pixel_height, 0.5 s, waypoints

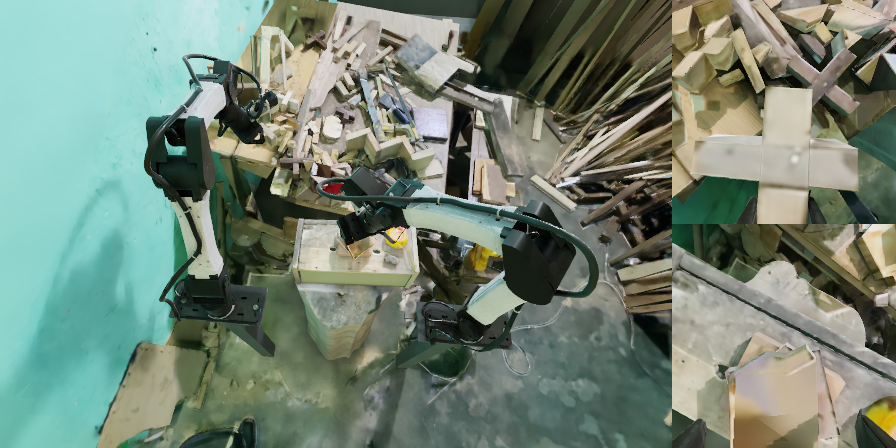R 70 797 396, -21 94 26, 89 8 44, 83. L -208 800 684, 32 92 23, 62 -2 -78, 24. Camera 1020, 2 89 46, 100 -2 0

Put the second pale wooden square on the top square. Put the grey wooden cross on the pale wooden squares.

R362208241502495501497 L271142268501497505487
